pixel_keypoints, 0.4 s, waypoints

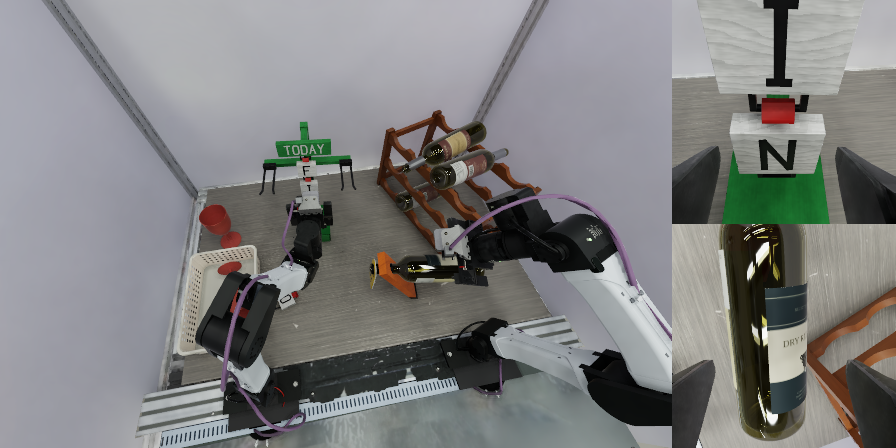R 281 81 613, -51 25 82, 2 -95 30, 87. L -77 -61 807, -6 -84 54, 100 -6 2, 74. Camera 824, -1 -54 -84

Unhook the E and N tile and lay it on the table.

R669538500619587498614516502 L476521500486471500466473501
